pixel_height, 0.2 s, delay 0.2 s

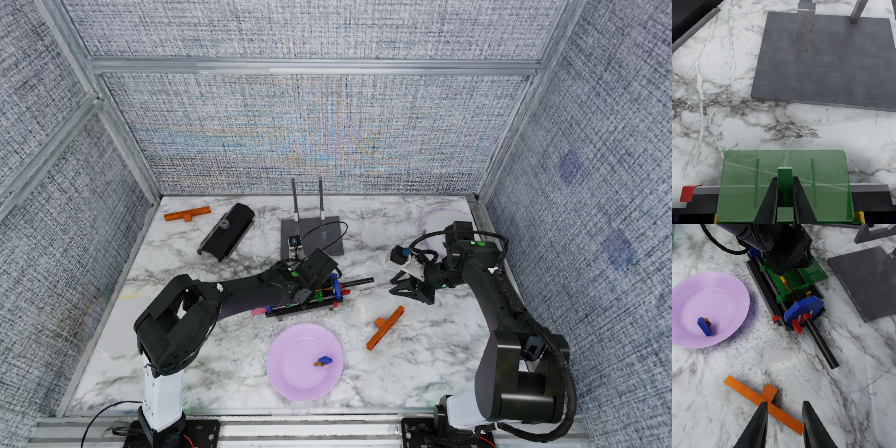R 146 717 414, -73 66 16, 22 0 98, 26. L -102 814 510, -16 70 69, 98 2 21, 10. Camera 887, 0 76 65, 100 -1 0

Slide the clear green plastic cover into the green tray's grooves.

R395286170500500500499 L299272073502499499490
